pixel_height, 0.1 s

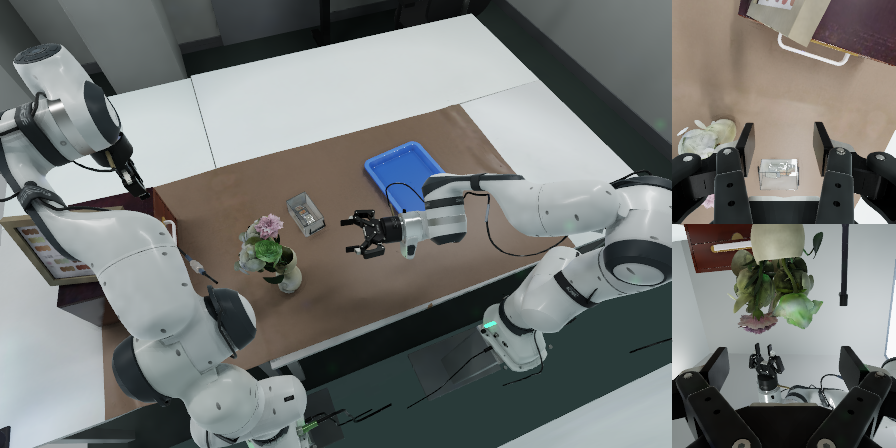R 19 886 490, -99 0 -15, 15 -9 -98, 88. L -458 685 508, 0 100 -1, -54 1 84, 49. Camera 1150, 0 86 51, 100 0 0

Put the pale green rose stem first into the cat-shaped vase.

R345237265499498499500 L141188465500500500501
